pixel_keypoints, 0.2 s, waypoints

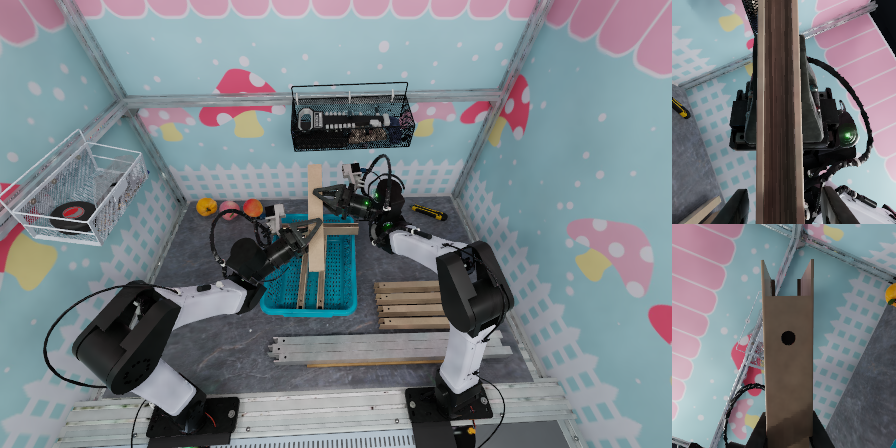R -48 -78 706, -96 -28 8, -1 30 95, 19. L -46 4 679, 79 -57 21, 3 -30 -95, 43. Camera 795, 1 -66 -76

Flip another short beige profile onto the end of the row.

R527474497483453510482457483 L442545500481496494482509505
